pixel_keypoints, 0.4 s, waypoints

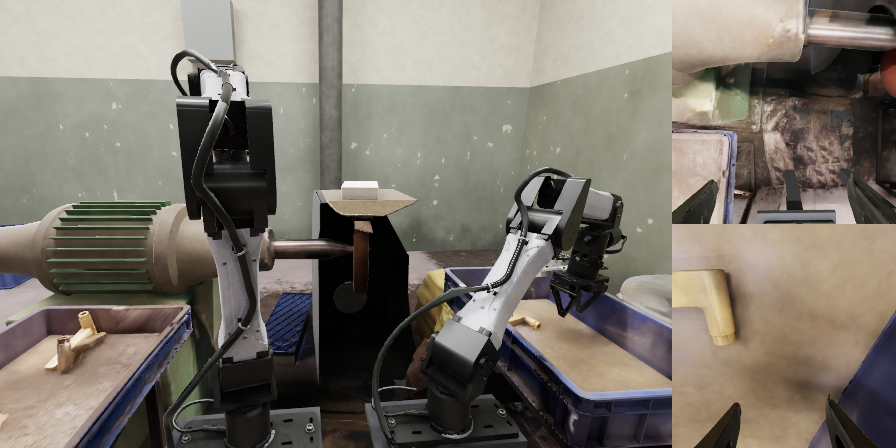R 550 199 773, -5 96 28, 93 -6 37, 59. L -197 -34 681, -3 76 64, 100 -3 7, 92. Camera 787, 0 -97 -23

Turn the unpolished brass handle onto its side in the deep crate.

R777605362715640454736629456
